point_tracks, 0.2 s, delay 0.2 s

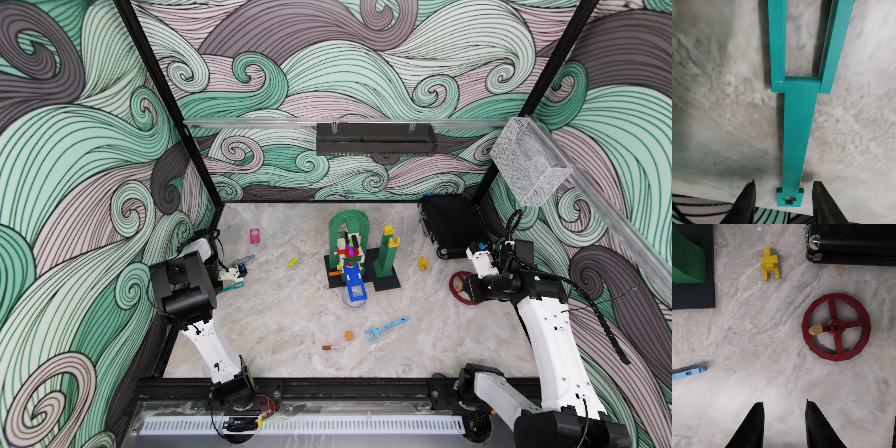R 376 174 766, -7 22 97, 99 -11 10, 30. L -426 228 941, -24 69 68, 41 71 -58, 39. Camera 887, 0 -64 -76
0: (498.6, 286.5, 0.649)
1: (462.4, 287.5, 0.764)
2: (479.2, 285.1, 0.768)
10: (209.4, 270.1, 0.860)
11: (213.0, 297.9, 0.924)
12: (210.5, 283.3, 0.958)

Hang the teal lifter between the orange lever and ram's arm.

0: (498.6, 286.5, 0.649)
1: (462.2, 287.5, 0.764)
2: (479.3, 285.1, 0.768)
10: (210.0, 272.2, 0.863)
11: (213.5, 300.2, 0.926)
12: (211.2, 285.4, 0.961)
